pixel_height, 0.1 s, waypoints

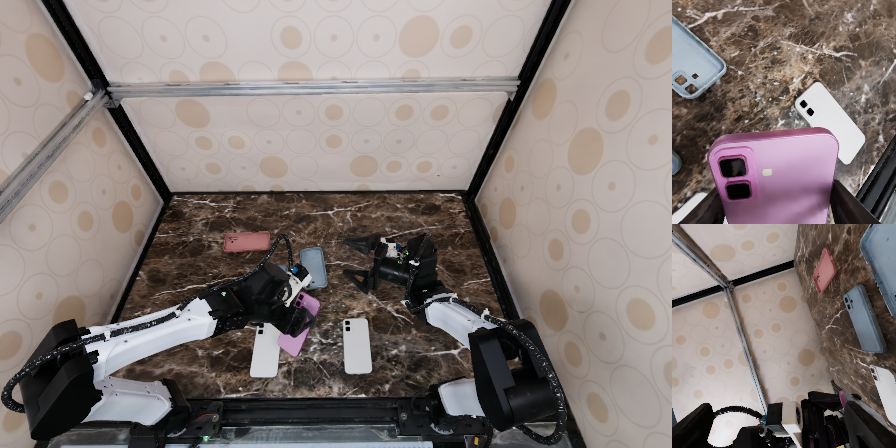R 30 673 450, -89 14 42, 0 94 -33, 94. L -89 761 342, 54 79 28, 73 -27 -63, 71. Camera 885, 0 77 64, 100 0 0

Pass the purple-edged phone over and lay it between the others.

R349257212501501500501 L301316114483473518488
